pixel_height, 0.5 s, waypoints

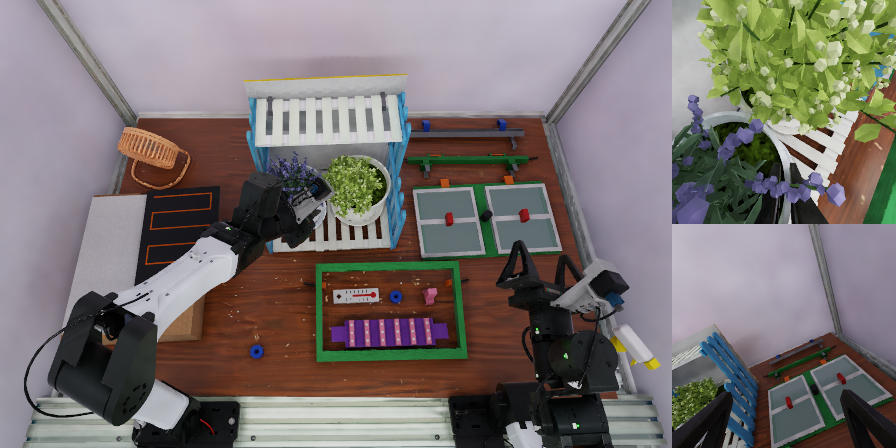R 330 613 231, 11 1 99, 91 40 -11, 93. L -51 749 382, 57 63 54, 56 19 -81, 9. Camera 875, -1 91 42, 100 1 0

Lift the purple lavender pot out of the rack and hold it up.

R542255262 L315221125500497503491
